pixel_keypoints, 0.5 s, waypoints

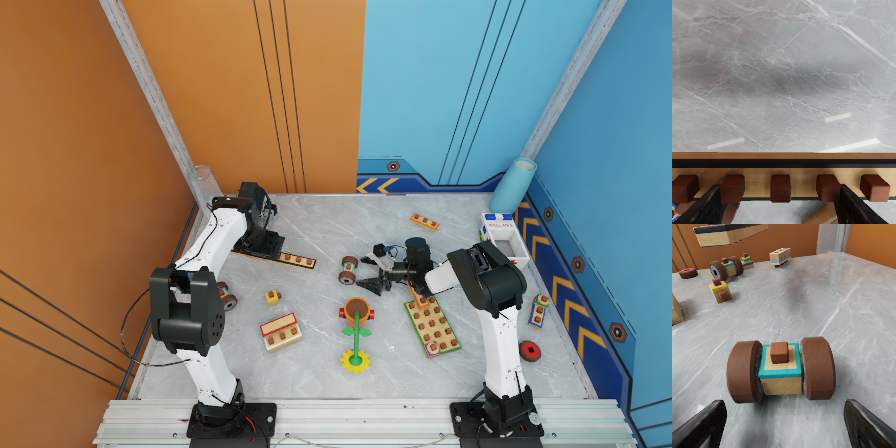R 80 146 981, -94 4 34, 21 -72 66, 84. L -199 80 899, 7 45 89, 97 19 -18, 77. Camera 871, -1 -65 -76

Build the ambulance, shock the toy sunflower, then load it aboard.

R568568487526587489530549482 L417516500439546504421539496
